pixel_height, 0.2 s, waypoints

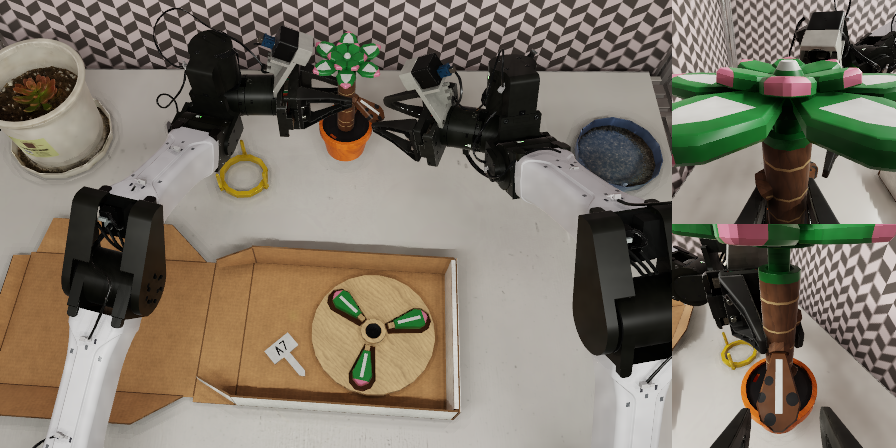R 71 710 541, -89 25 38, 40 1 92, 45. L 8 691 561, 100 -1 -2, -2 -3 -100, 25. Camera 851, 0 89 46, 100 0 0

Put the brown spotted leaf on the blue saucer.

R383113145499500501501 L343096160500500500487
